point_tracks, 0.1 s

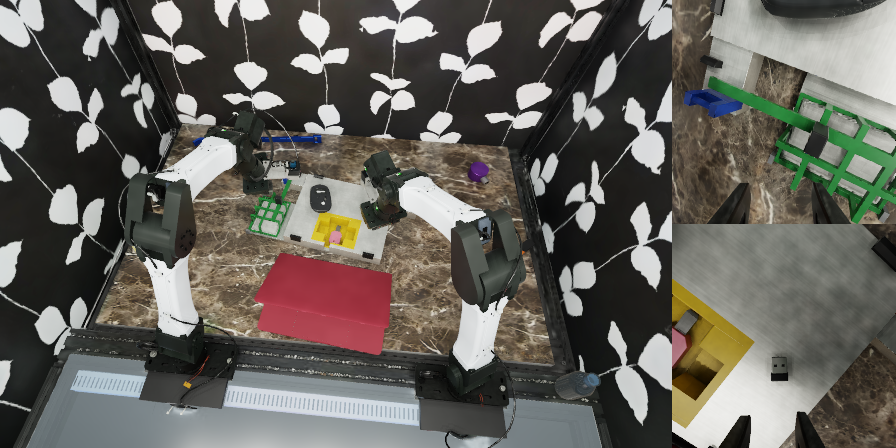R 104 -9 984, -12 29 95, 93 -30 21, 28. L -184 -104 1013, 20 27 94, 10 95 -30, 37. Camera 909, 2 -54 -84
0: (387.5, 205.5, 0.869)
1: (367.5, 223.4, 0.978)
2: (384.1, 218.0, 0.989)
10: (249.3, 167.1, 0.900)
11: (268.3, 195.3, 1.004)
12: (267.5, 176.0, 1.021)

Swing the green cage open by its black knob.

0: (387.4, 205.5, 0.869)
1: (367.5, 223.4, 0.978)
2: (383.9, 218.1, 0.988)
10: (258.6, 165.1, 0.902)
11: (269.3, 200.0, 0.997)
12: (272.7, 182.2, 1.021)
